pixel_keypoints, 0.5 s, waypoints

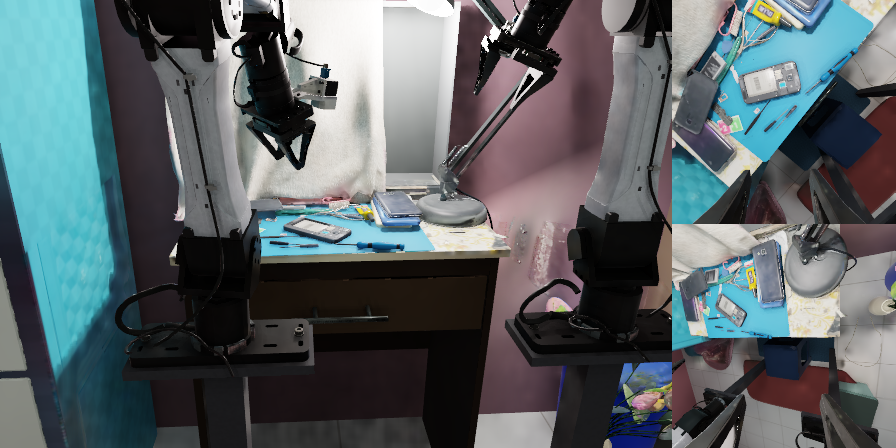R 258 -206 841, -36 79 51, 93 35 12, 63. L -75 -106 835, 15 76 63, 67 39 -63, 50. Camera 380, 1 -93 -37

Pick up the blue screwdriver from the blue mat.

R670228545604305520638343515 L476360567497468550490447547
